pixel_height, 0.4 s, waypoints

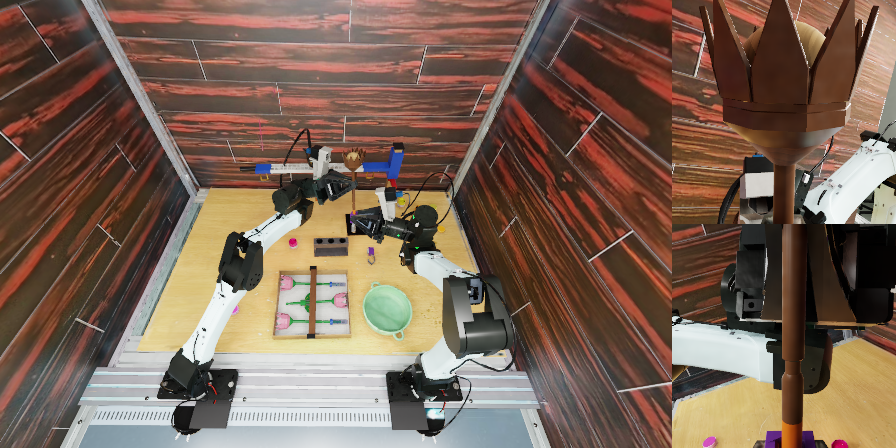R 68 567 484, -96 -6 28, 26 24 94, 20. L 54 473 515, 85 -42 -32, -44 -22 -87, 7. Camera 859, 2 78 63, 100 -2 0

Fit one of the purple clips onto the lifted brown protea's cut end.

R355217292500500500517 L352184386500500501493
